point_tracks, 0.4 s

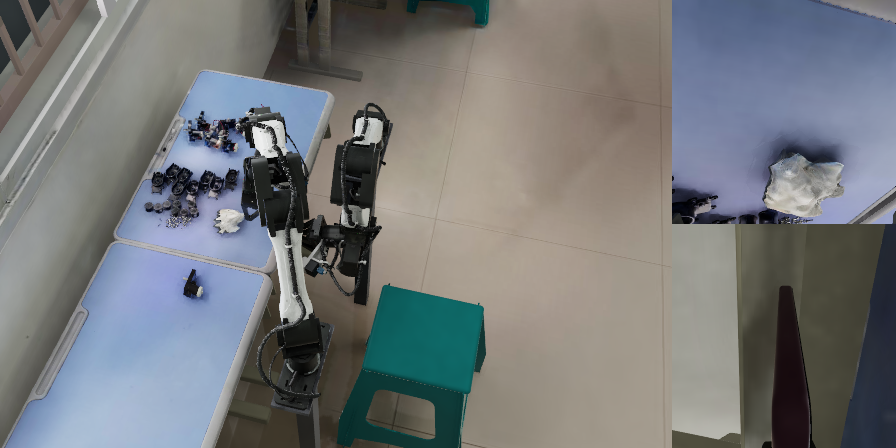R -112 28 1922, -97 -3 26, -20 -57 -80, 11. L -200 -54 1762, -32 62 72, 4 76 -64, 93. Camera 1605, 0 -59 -81
0: (337.5, 236.6, 1.891)
1: (293.5, 238.5, 1.935)
2: (290.5, 231.7, 1.910)
10: (263.5, 166.3, 1.676)
11: (249.7, 219.3, 1.726)
12: (251.5, 183.3, 1.799)

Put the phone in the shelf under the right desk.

0: (330.7, 240.8, 1.897)
1: (286.2, 239.0, 1.934)
2: (284.6, 234.4, 1.918)
10: (256.8, 167.6, 1.657)
11: (242.3, 219.8, 1.713)
12: (244.8, 181.3, 1.781)
